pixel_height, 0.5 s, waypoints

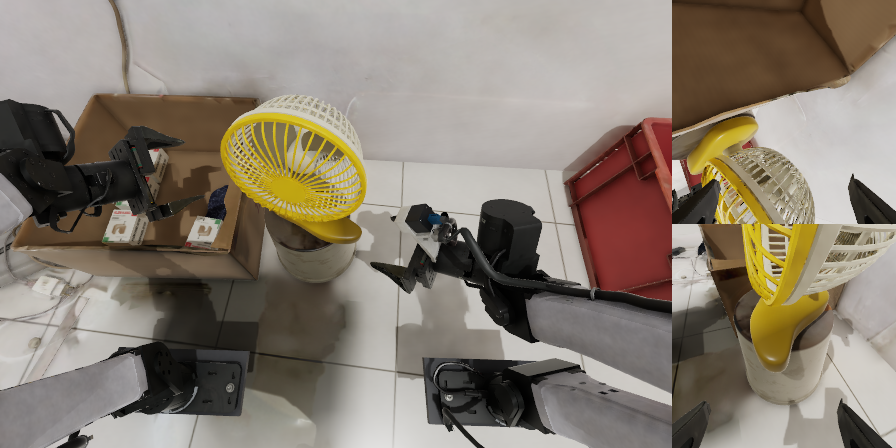R 86 493 185, -82 41 41, 45 1 89, 90. L -257 419 287, 57 59 57, -29 -51 81, 89. Camera 724, -1 91 41, 100 1 0

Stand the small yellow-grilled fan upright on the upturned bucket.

R388245239504493502501 L184173300498498501499
